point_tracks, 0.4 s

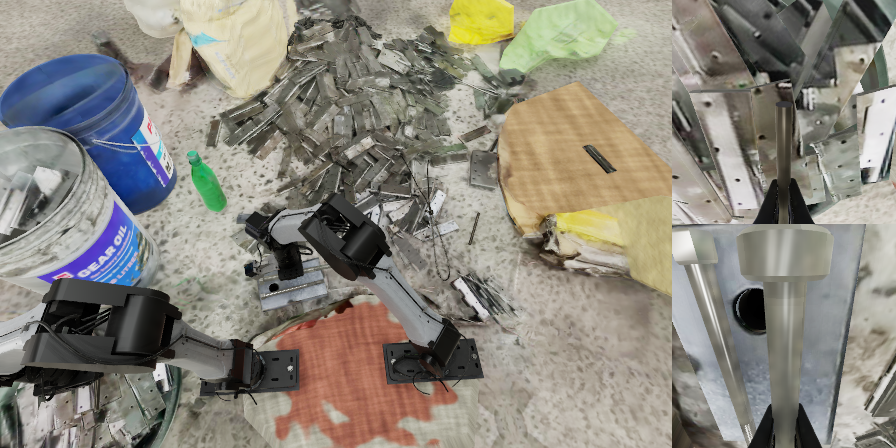R -121 139 975, 5 53 84, -22 -82 53, 14. L -484 303 695, 1 49 87, 96 -25 13, 9. Camera 959, 0 -51 -86
0: (285.9, 253.5, 0.874)
1: (294.1, 278.5, 0.966)
2: (292.3, 267.7, 0.984)
10: (52.8, 366.4, 0.590)
11: (103.6, 371.8, 0.696)
12: (88.7, 376.2, 0.693)

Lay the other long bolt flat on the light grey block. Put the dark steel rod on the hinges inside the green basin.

0: (282.1, 252.2, 0.871)
1: (289.3, 274.4, 0.968)
2: (288.0, 268.1, 0.979)
10: (53.6, 367.7, 0.593)
11: (101.4, 372.3, 0.701)
12: (91.1, 375.8, 0.698)
